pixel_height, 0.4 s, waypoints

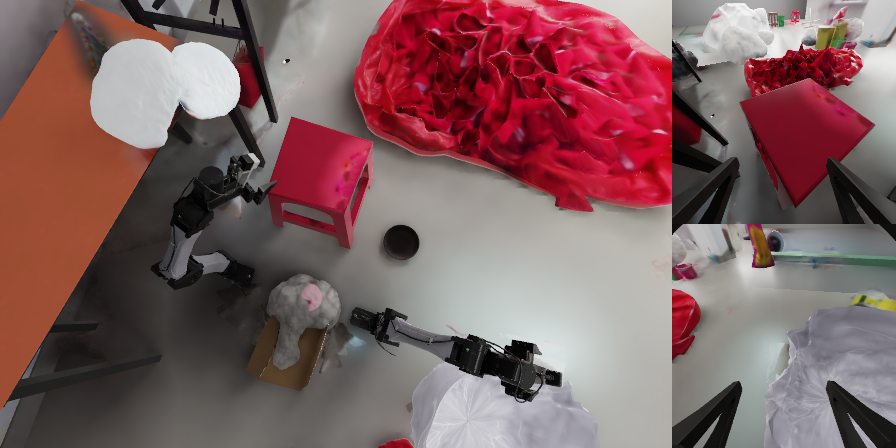R 527 1047 -145, 86 47 -18, -21 0 -98, 92. L -208 1021 405, 71 39 59, 64 0 -77, 91. Camera 1514, 0 97 24, 100 0 0

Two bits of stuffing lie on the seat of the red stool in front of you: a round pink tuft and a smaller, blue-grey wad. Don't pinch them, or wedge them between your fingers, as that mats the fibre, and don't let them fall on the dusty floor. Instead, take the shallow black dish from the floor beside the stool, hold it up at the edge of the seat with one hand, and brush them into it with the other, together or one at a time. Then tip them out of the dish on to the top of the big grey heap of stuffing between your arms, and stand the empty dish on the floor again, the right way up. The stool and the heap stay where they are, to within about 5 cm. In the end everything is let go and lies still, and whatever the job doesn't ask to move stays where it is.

R532371447502500510501 L264172493500500500501
